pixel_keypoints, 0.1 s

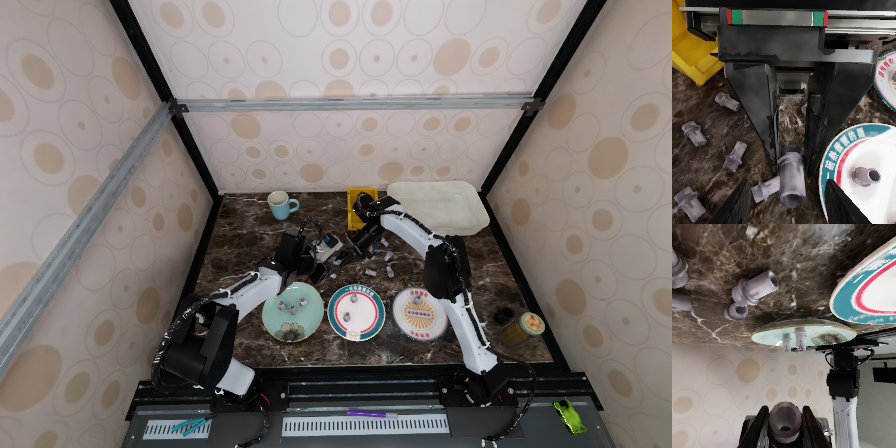R 14 121 884, -67 70 23, 51 67 -54, 22. L -12 121 865, 69 4 72, 53 65 -54, 48. Camera 877, 0 -62 -78

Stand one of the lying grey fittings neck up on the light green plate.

R531517494501550490507561496 L467561499502567500493546494
